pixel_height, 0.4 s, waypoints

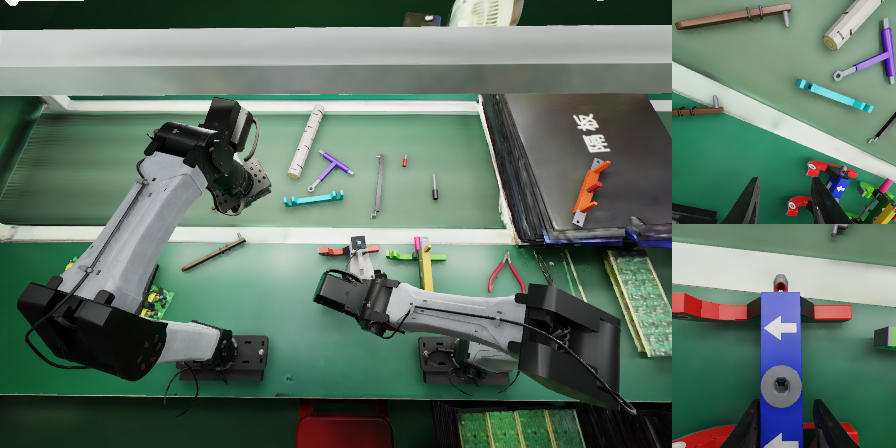R 46 725 162, -3 86 51, 100 -2 9, 40. L -178 577 302, 9 98 20, 87 -18 47, 38. Camera 773, -1 92 38, 100 2 0

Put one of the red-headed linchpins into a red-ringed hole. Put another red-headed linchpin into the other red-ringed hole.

R360280084500499504501 L256197196501500500501
